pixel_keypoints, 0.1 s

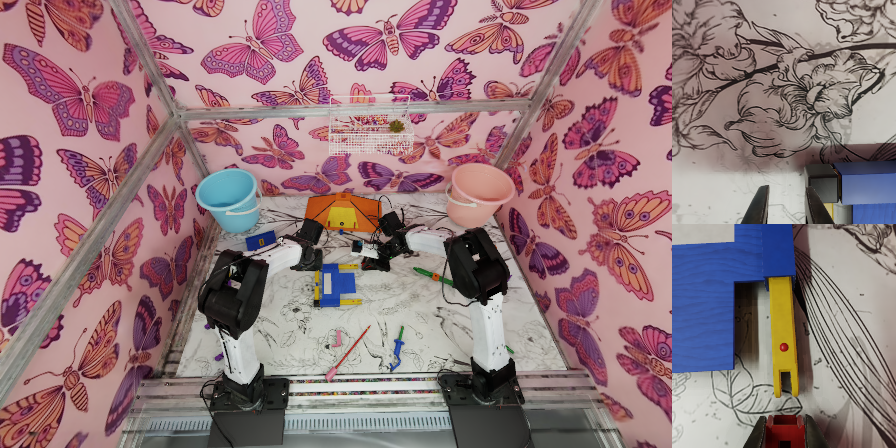R 101 146 979, -59 50 64, 1 -78 62, 19. L -92 138 962, 2 29 96, 100 -1 -2, 20. Camera 872, -2 -63 -78

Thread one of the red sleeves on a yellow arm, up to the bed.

R552541498529569500528559494 L469550499478559499470559499
